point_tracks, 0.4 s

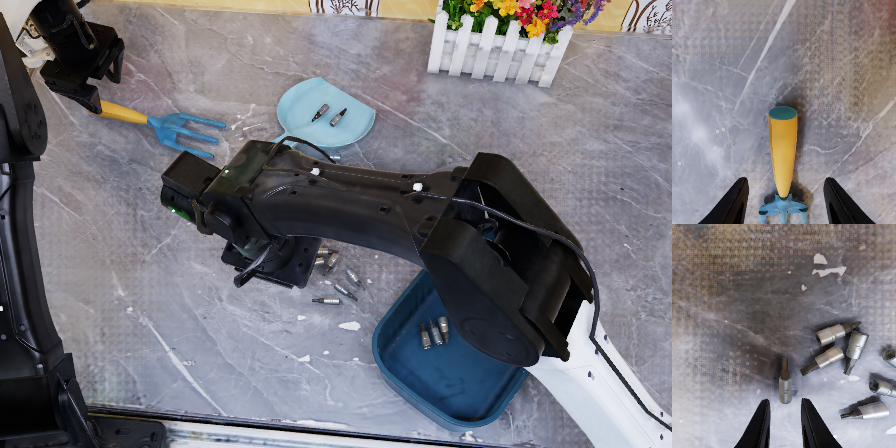R -66 53 781, 9 29 95, 94 28 -18, 22. L -345 -196 908, 5 43 90, 32 -86 40, 55. Camera 726, -1 -53 -85
0: (264.9, 240.1, 0.667)
1: (268.7, 260.8, 0.785)
2: (299.2, 270.3, 0.777)
10: (67.2, 33.7, 0.800)
11: (114.9, 72.2, 0.923)
12: (91.0, 111.6, 0.893)

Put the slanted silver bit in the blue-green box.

0: (264.7, 247.1, 0.683)
1: (269.7, 267.3, 0.800)
2: (300.5, 276.8, 0.792)
10: (67.2, 33.8, 0.800)
11: (115.0, 72.1, 0.923)
12: (90.8, 112.0, 0.893)
